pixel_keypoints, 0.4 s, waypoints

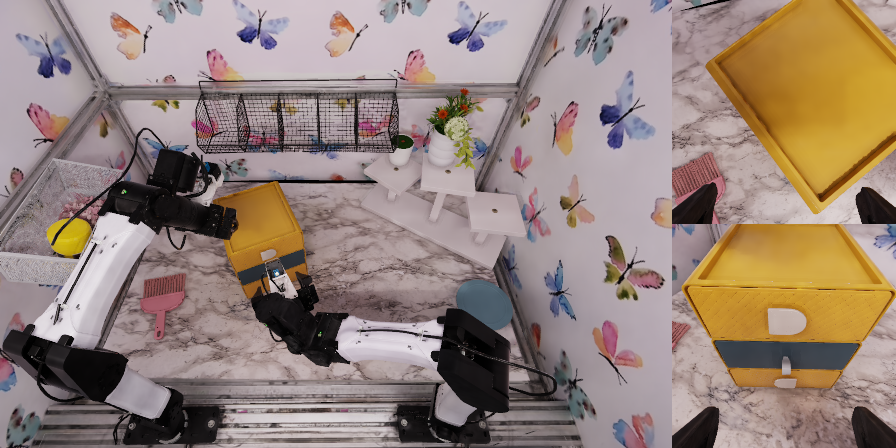R -131 141 777, -36 -41 84, 91 -34 23, 85. L -273 -5 760, 13 12 98, 97 20 -16, 86. Camera 893, 0 -62 -78

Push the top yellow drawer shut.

R459642490423605489469579492 L346487482400505485354490486
